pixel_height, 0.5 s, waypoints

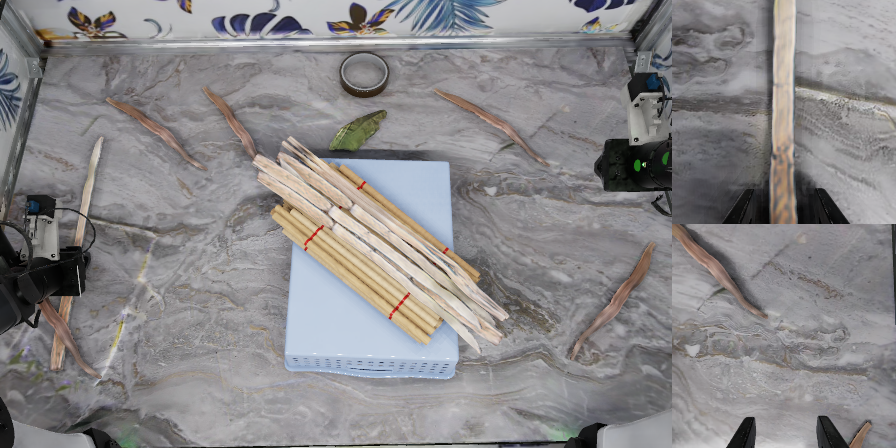R 389 683 394, -1 88 47, 100 0 1, 37. L -423 823 310, 0 81 59, 100 -1 1, 36. Camera 838, -1 91 41, 100 1 0

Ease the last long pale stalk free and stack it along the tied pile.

R615166155499499500499 L072258012500500500480
